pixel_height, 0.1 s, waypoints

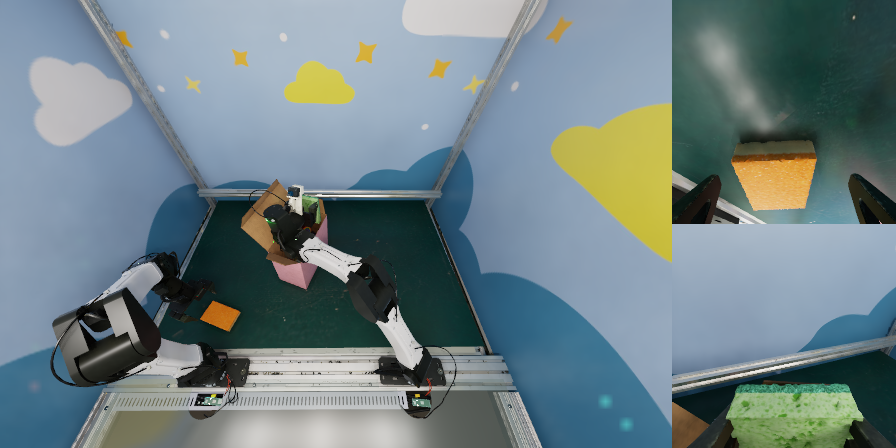R -91 536 537, 35 7 93, 94 -7 -34, 61. L -452 756 240, 20 98 -4, 32 -3 95, 92. Camera 800, 1 78 63, 100 -2 0

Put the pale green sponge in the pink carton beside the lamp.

R309202273503499506499 L207311032494500495501
